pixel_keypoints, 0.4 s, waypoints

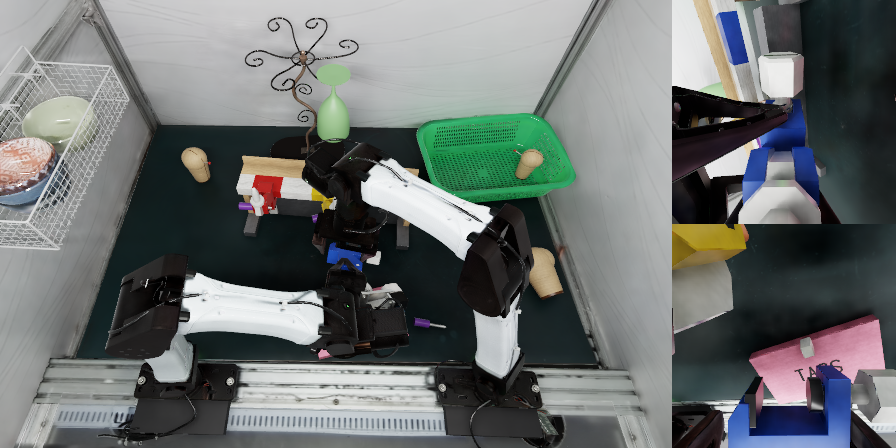R 14 57 793, -10 60 79, 98 19 -2, 78. L 14 91 757, 1 -50 87, -17 85 49, 32. Camera 861, 0 -54 -84

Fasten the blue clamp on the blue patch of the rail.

R520462458489517460534524467 L507633504506576493507563513
